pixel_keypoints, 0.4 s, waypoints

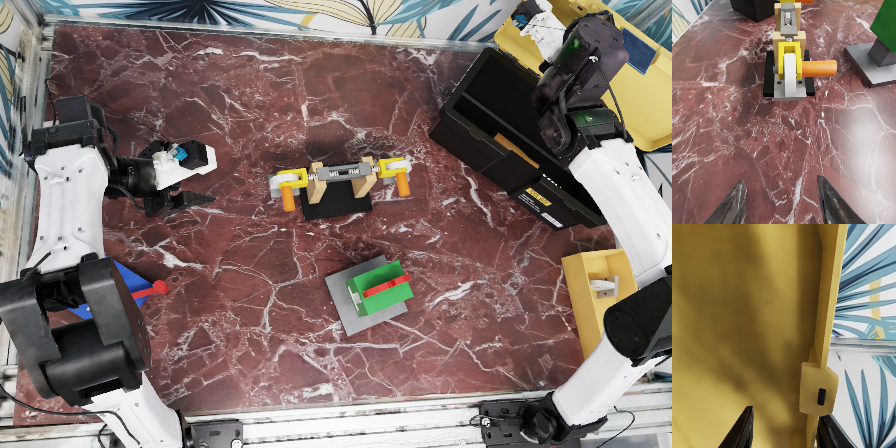R 399 -301 742, 55 -70 46, 28 -36 -89, 42. L -208 -65 762, 69 0 72, 19 96 -19, 51. Camera 857, 17 -24 -96

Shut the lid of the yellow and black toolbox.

R709308499729253486756217489 L294431500373469500366410499
